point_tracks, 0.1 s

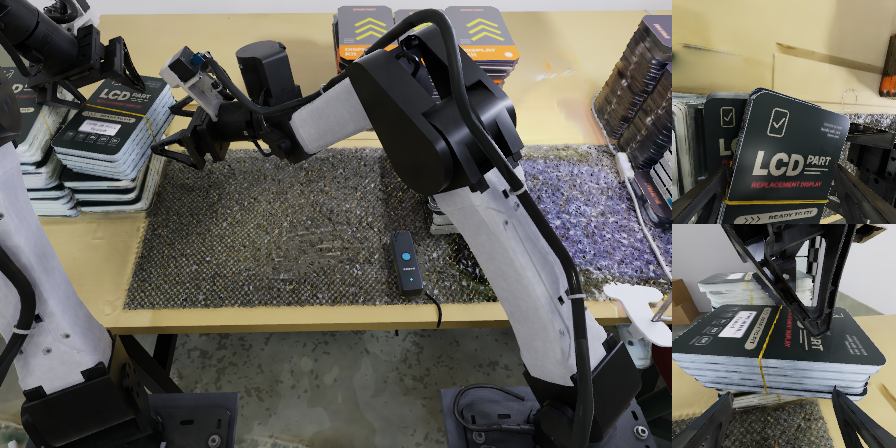R -250 -143 665, -98 4 21, 10 -78 61, 84. L -329 -189 646, 28 29 92, 95 -24 -21, 88. Camera 547, 0 -60 -80
0: (244.1, 121.8, 0.639)
1: (157.5, 152.4, 0.633)
2: (180.8, 107.3, 0.697)
10: (36.8, 39.7, 0.536)
11: (142.4, 83.1, 0.634)
12: (80.3, 105.8, 0.658)

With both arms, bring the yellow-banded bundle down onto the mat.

0: (244.8, 120.4, 0.638)
1: (157.8, 150.7, 0.632)
2: (181.4, 105.2, 0.696)
10: (37.8, 44.0, 0.540)
11: (143.3, 86.6, 0.637)
12: (82.4, 109.7, 0.661)
